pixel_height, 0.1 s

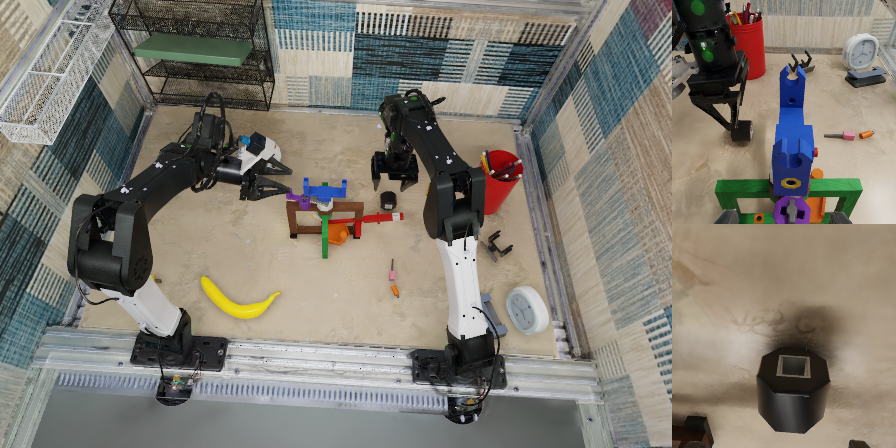R 154 867 605, -7 99 -11, 100 7 0, 63. L -95 725 518, 97 26 -3, -3 -2 -100, 41. Camera 946, 2 87 49, 100 -2 0

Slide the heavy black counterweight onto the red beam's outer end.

R391187076500500493501 L285180220500500500501
